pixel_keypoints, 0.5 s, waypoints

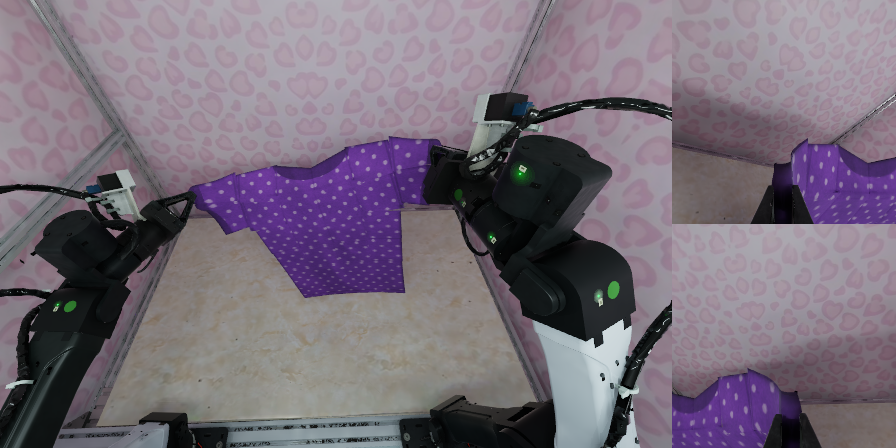R 160 -110 432, -18 -68 71, 97 2 26, 11. L -291 -51 551, 40 -69 61, 66 -25 -71, 11. Camera 832, -2 -67 -74

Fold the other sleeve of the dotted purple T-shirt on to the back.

R658530536595462538603464541 L256567315329494375325497360
